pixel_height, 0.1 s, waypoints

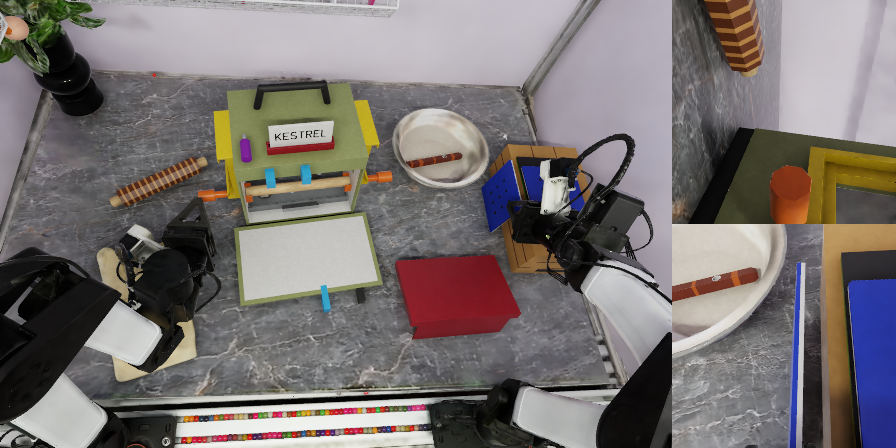R 400 628 365, -11 62 77, 99 12 5, 19. L -181 652 335, 1 19 98, -2 -98 19, 41. Camera 734, 8 89 45, 100 -9 0

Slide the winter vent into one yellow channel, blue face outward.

R521206111501503499499 L200214083500500500499
